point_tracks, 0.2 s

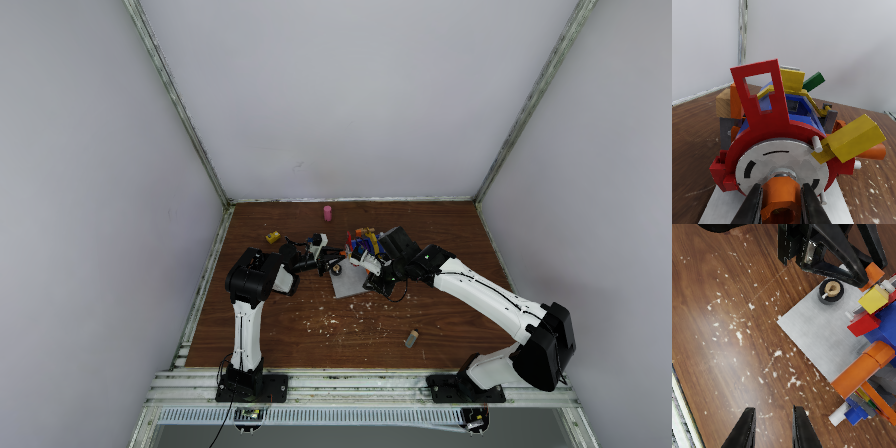R 96 172 793, -49 39 78, 47 -64 61, 26. L 15 107 940, 97 -21 12, 23 65 -72, 27. Camera 910, -2 -64 -77
0: (395.4, 272.2, 0.699)
1: (365.5, 288.4, 0.779)
2: (371.7, 276.3, 0.807)
10: (306.7, 262.2, 0.926)
11: (342.0, 259.4, 0.923)
12: (338.8, 249.6, 0.957)

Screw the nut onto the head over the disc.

0: (395.3, 272.2, 0.700)
1: (365.4, 288.4, 0.779)
2: (371.6, 276.4, 0.808)
10: (307.3, 263.0, 0.926)
11: (342.2, 259.0, 0.928)
12: (339.8, 252.5, 0.957)
